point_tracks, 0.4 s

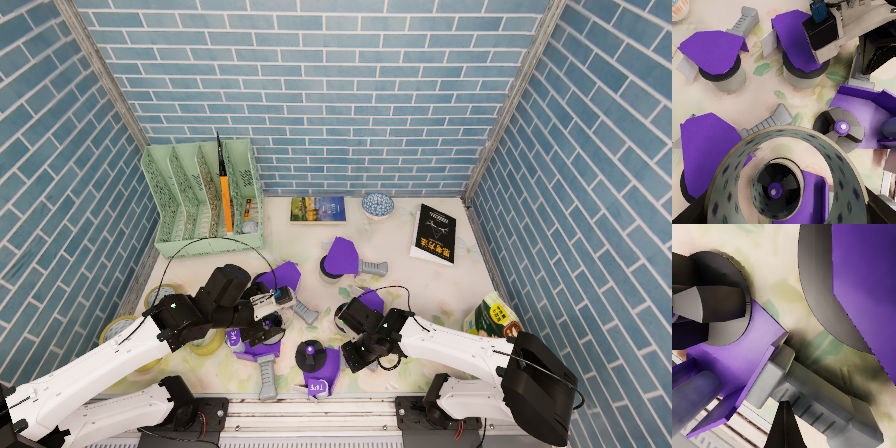R 42 344 792, -32 59 74, 82 -22 53, 0. L -141 212 733, 56 23 80, 32 83 -46, 80. Camera 880, 1 -64 -77
0: (371.4, 344.2, 0.703)
1: (349.4, 360.1, 0.787)
2: (355.6, 356.6, 0.797)
10: (234.7, 313.9, 0.638)
11: (281.4, 334.5, 0.710)
12: (271.6, 294.0, 0.756)

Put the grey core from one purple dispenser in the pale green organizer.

0: (365.9, 341.4, 0.667)
1: (346.4, 358.8, 0.753)
2: (352.7, 351.9, 0.767)
10: (198.5, 296.3, 0.646)
11: (233.5, 313.4, 0.748)
12: (224.7, 278.7, 0.773)
